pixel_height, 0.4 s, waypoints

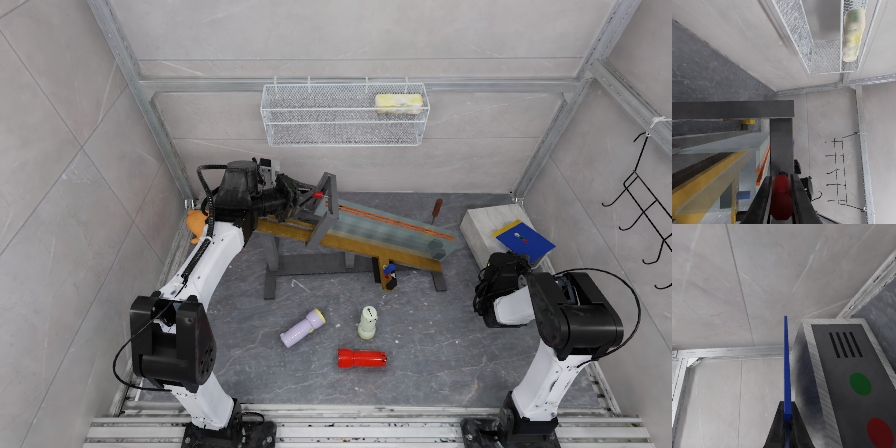R 503 772 514, 76 14 64, -8 99 -11, 4. L -60 583 577, 76 31 57, 38 -93 0, 15. Camera 896, 0 77 63, 100 0 0

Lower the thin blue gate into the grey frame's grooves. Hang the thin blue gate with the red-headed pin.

R529250154500498501496 L302189327499501503485
